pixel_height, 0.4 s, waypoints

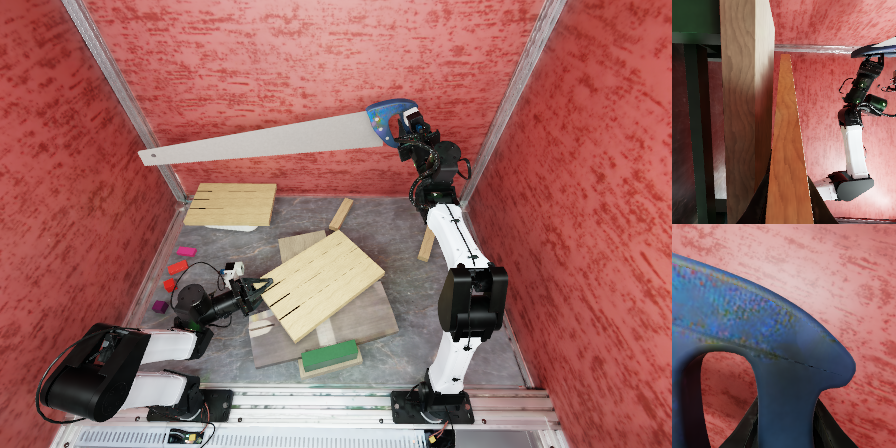R 183 416 689, -28 -31 91, 91 -39 15, 28. L -178 720 385, 87 2 49, 0 -100 5, 19. Camera 885, 0 77 64, 100 0 0

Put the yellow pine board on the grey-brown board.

R407121469500500500472 L268284197516539497481
